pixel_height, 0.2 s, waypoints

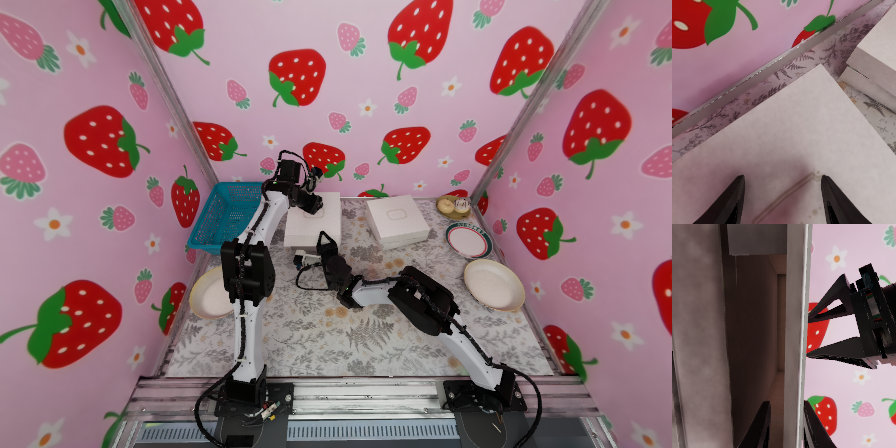R -48 679 504, -25 -4 97, -3 -100 -4, 24. L -82 630 626, 39 74 55, 80 2 -60, 56. Camera 798, 0 77 64, 100 0 0

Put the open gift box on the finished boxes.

R325241126499501500502 L315208138495501502501
